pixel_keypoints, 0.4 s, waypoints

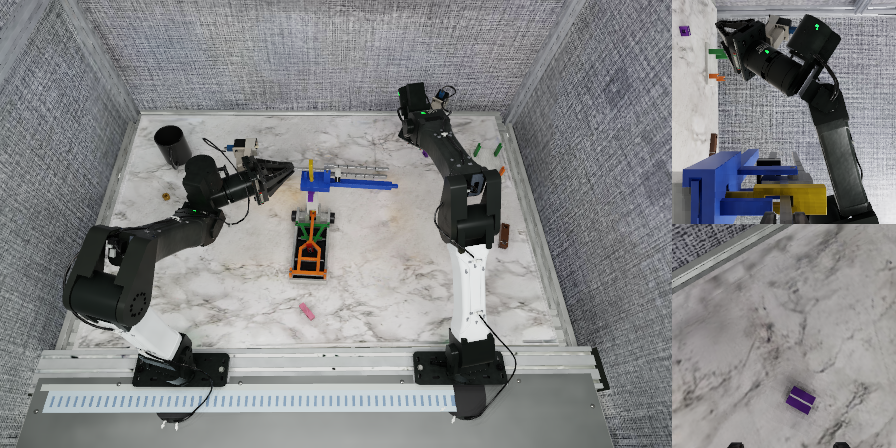R 244 -238 1078, 35 -12 93, 83 49 -25, 40. L -103 -120 863, 90 -37 23, 3 -48 -88, 8. Camera 923, 2 -48 -87

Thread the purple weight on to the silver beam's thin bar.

R576372531578375528597395521 L400446500452413503453422497
